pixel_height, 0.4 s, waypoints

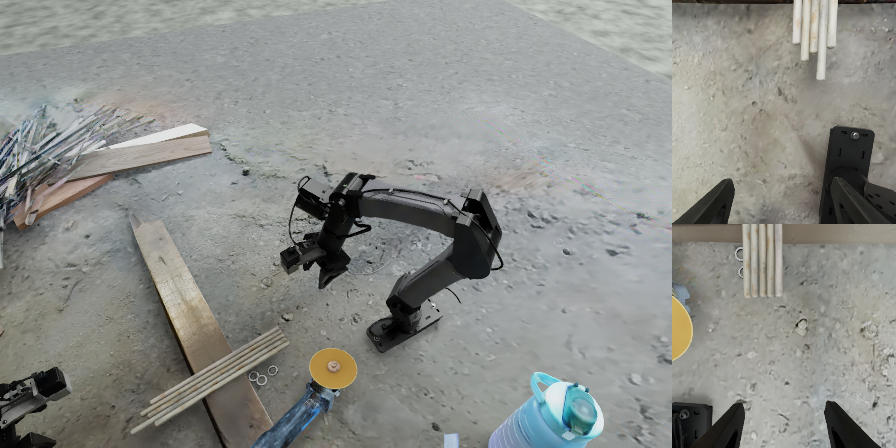R -49 725 493, -36 90 -24, -57 -1 82, 60. L -509 715 175, 26 94 21, 60 1 -80, 72. Camera 902, 0 74 67, 100 0 0

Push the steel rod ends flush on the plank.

R315275177500500500501 L045424192503502496501
